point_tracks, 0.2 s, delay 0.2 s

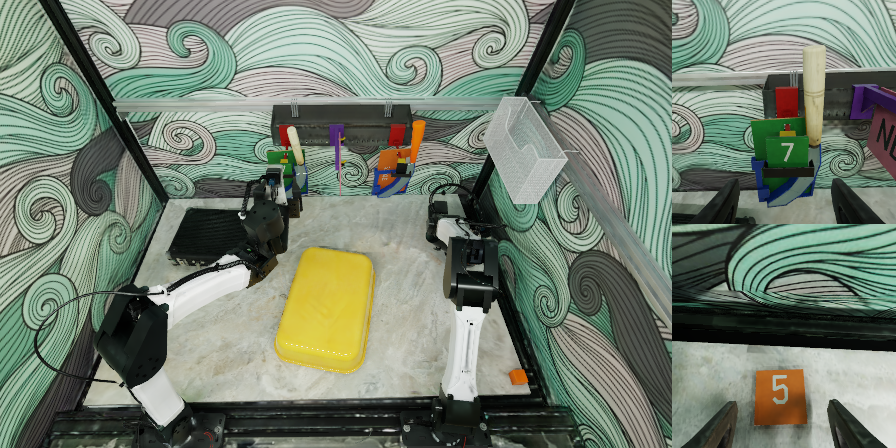R 419 102 1058, 72 38 58, 10 77 -63, 62. L -138 -103 824, -3 -81 59, 100 0 6, 63. Camera 908, 0 -64 -77
0: (447.5, 242.8, 0.989)
1: (462.7, 245.6, 1.084)
2: (471.8, 266.9, 1.032)
10: (277.2, 221.1, 0.753)
11: (297.5, 182.7, 0.826)
12: (263.8, 182.4, 0.822)

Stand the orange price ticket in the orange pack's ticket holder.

0: (447.8, 245.3, 1.003)
1: (461.6, 248.0, 1.101)
2: (471.0, 269.2, 1.048)
10: (277.2, 221.1, 0.753)
11: (297.6, 182.7, 0.826)
12: (263.7, 182.4, 0.822)
